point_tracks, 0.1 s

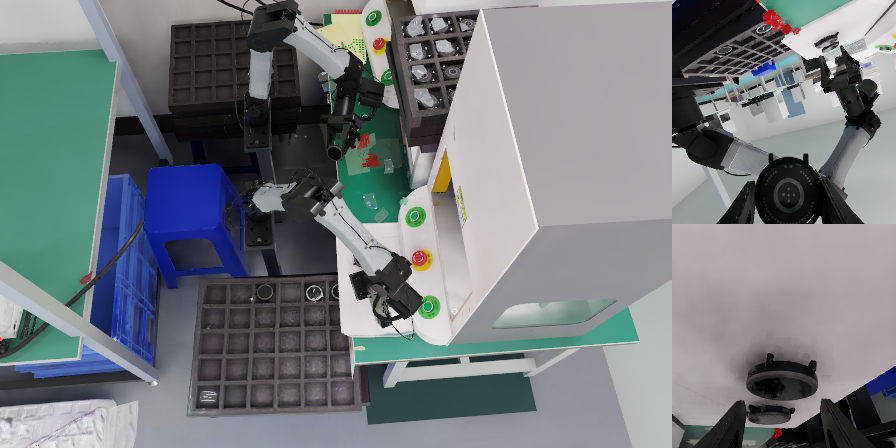R 80 150 1400, -14 12 98, -94 29 -17, 54. L 0 -198 1451, -17 97 -18, 91 8 -41, 45. Camera 1353, 0 -44 -90
0: (376.8, 281.3, 1.282)
1: (380.1, 277.5, 1.407)
2: (353.6, 286.4, 1.394)
10: (343.6, 108.3, 1.473)
11: (347.3, 150.3, 1.438)
12: (325.3, 149.7, 1.464)

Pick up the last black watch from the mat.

0: (375.9, 281.3, 1.279)
1: (381.9, 275.6, 1.404)
2: (350.8, 286.8, 1.391)
10: (343.6, 108.3, 1.473)
11: (346.2, 150.3, 1.439)
12: (326.3, 149.8, 1.463)
